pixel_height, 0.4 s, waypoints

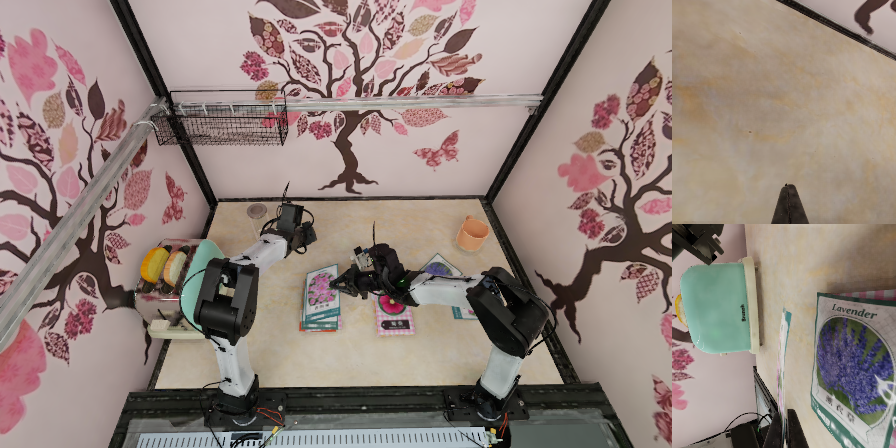R -11 771 421, -89 43 13, 43 90 -1, 5. L -104 780 613, 20 74 65, 91 -38 15, 0. Camera 881, 0 76 65, 100 1 0

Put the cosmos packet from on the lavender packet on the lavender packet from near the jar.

R334287089504506501495 L308237095499501500501
